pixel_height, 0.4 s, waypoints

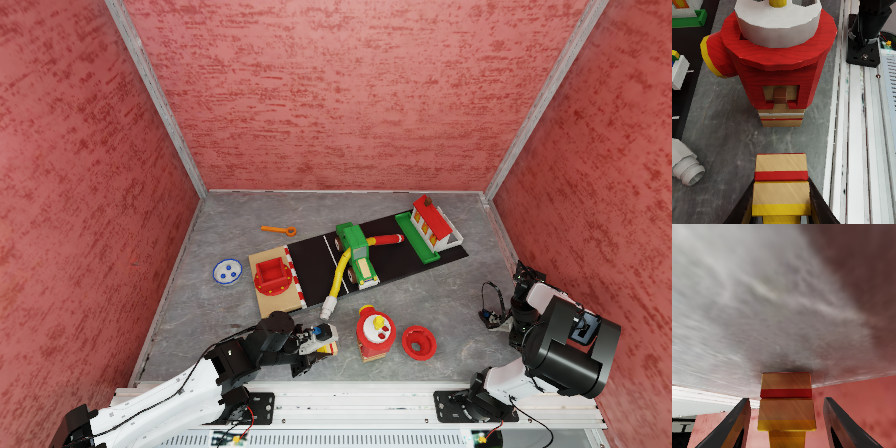R 547 860 264, 41 87 -29, 58 0 82, 52. L -16 773 229, 79 57 21, 26 -1 -96, 31. Camera 886, 1 78 63, 100 -1 0

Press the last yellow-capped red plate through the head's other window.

R530346027500500500448 L326349113500500500469
